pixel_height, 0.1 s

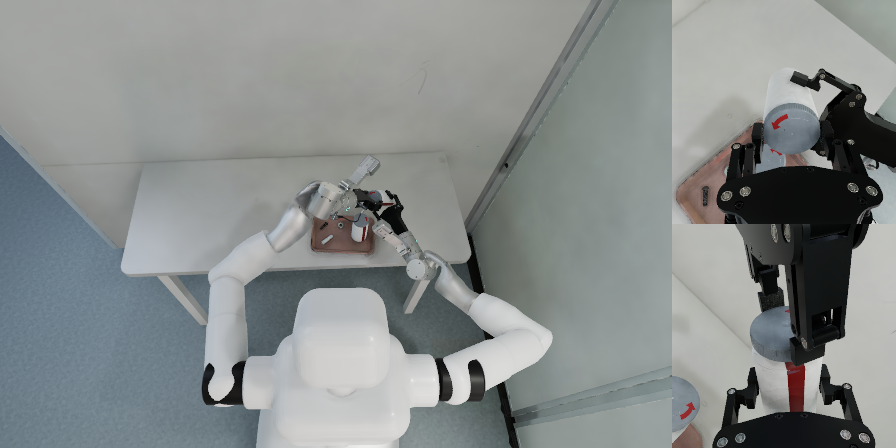R 171 1066 724, -40 -6 92, 67 -70 25, 53. L 131 1017 697, 56 66 50, 73 -9 -68, 50. Camera 1257, 2 86 51, 100 -2 0

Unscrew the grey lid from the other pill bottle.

R379203185498496500460 L368202232476476487460
